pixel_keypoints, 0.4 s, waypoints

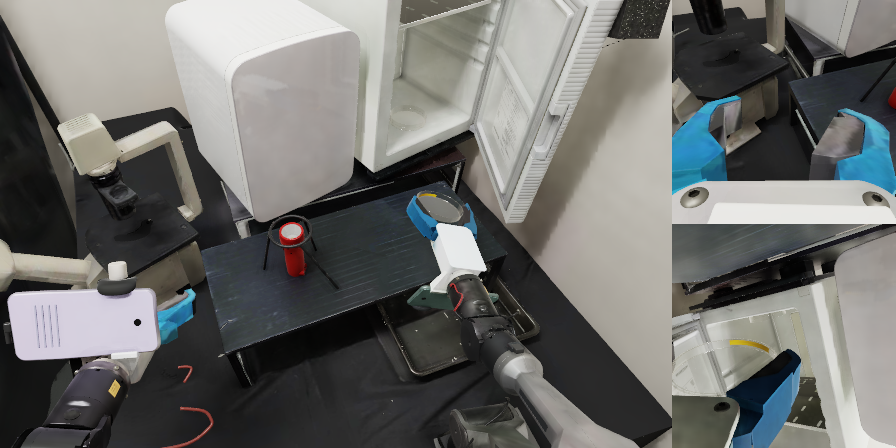R 200 -36 846, -13 -63 76, -97 -10 -24, 98. L -281 113 677, -5 -39 92, 100 -4 4, 70. Camera 839, 0 -69 -73

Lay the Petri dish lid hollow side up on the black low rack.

R615551544620494537568503559 L293680501353606501293609501
